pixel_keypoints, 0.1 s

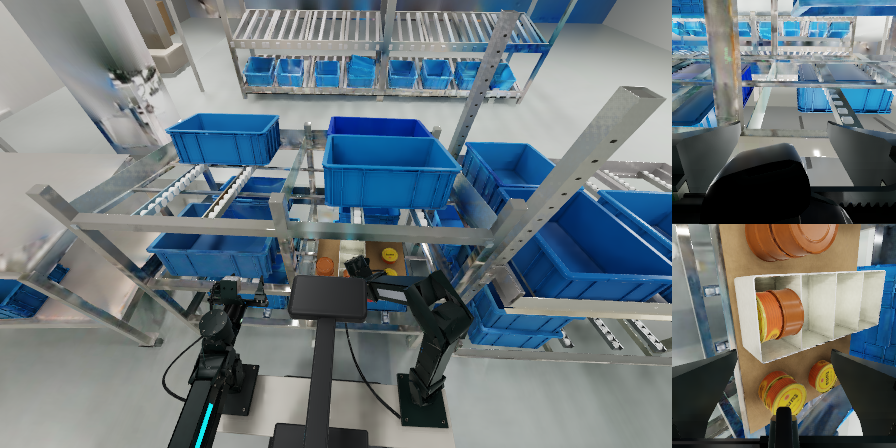R 74 200 938, -7 10 99, 9 -99 10, 84. L -268 166 767, 8 -70 71, -100 -6 6, 84. Camera 951, 0 -65 -76

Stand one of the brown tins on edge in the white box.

R520582526511600516517560526
